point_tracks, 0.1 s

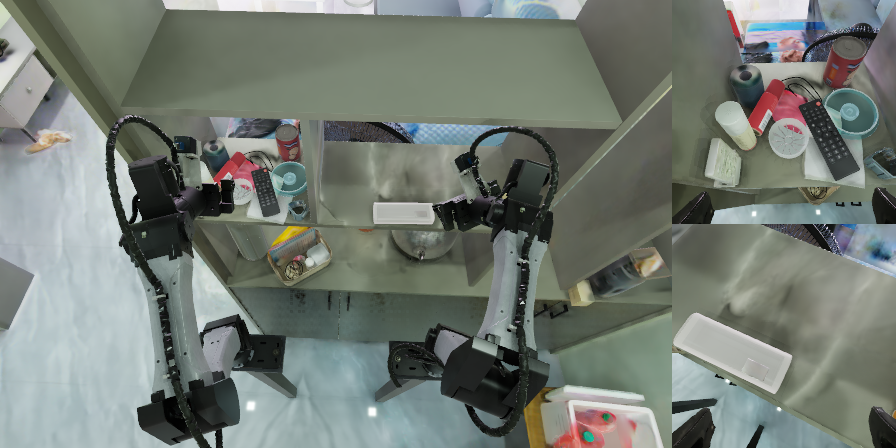R 262 -52 796, -26 -24 93, 91 -38 16, 93. L -261 -81 743, 5 -43 90, 100 3 -4, 93. Camera 1207, 0 -49 -87
0: (491.7, 212.0, 0.683)
1: (433.0, 210.3, 0.787)
2: (477.2, 191.0, 0.804)
10: (183.3, 207.0, 0.635)
11: (235.7, 185.0, 0.741)
12: (181.2, 183.5, 0.745)

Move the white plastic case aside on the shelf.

0: (484.5, 205.7, 0.702)
1: (425.3, 215.5, 0.797)
2: (460.6, 186.4, 0.825)
